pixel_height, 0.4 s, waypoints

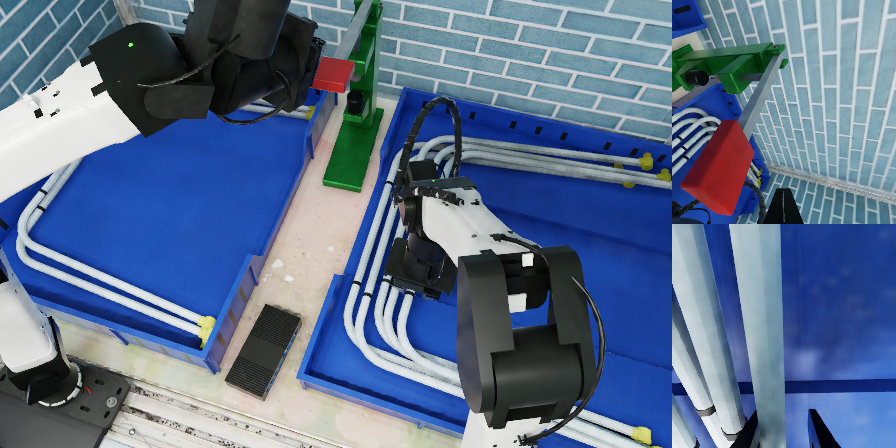R 117 761 341, -1 100 -3, 94 0 -34, 28. L -30 409 507, 45 41 79, 28 -91 31, 0. Camera 800, -1 85 52, 100 1 0

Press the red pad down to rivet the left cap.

R412288041500501500472 L319048386499500500501
